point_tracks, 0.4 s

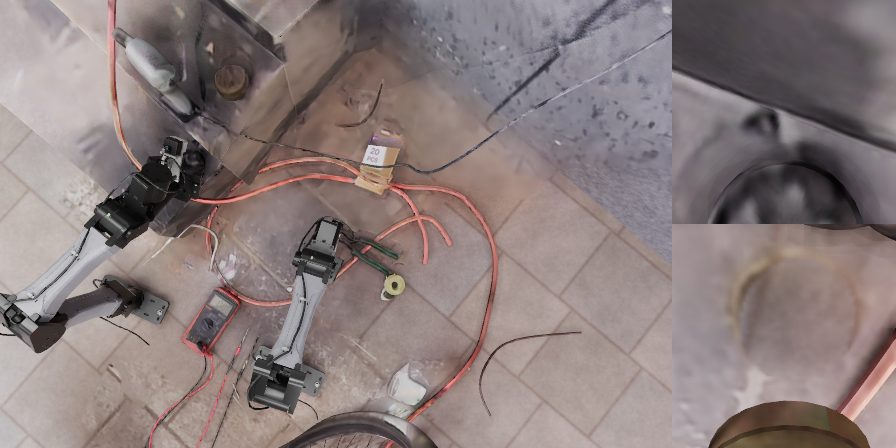R -43 104 1109, 0 8 100, 91 42 -3, 61. L -358 -141 1007, 21 -61 77, 94 35 2, 77. Camera 1205, 0 -8 -100
0: (317.9, 263.9, 0.989)
1: (305.9, 256.7, 1.110)
2: (333.5, 269.7, 1.107)
10: (160.2, 192.5, 0.915)
11: (206.0, 172.3, 1.008)
12: (167.8, 157.9, 1.006)

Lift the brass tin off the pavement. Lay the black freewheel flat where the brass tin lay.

0: (317.9, 263.8, 0.989)
1: (309.1, 258.1, 1.110)
2: (330.3, 268.1, 1.108)
10: (160.5, 190.2, 0.910)
11: (206.5, 166.5, 0.996)
12: (167.7, 153.6, 0.997)
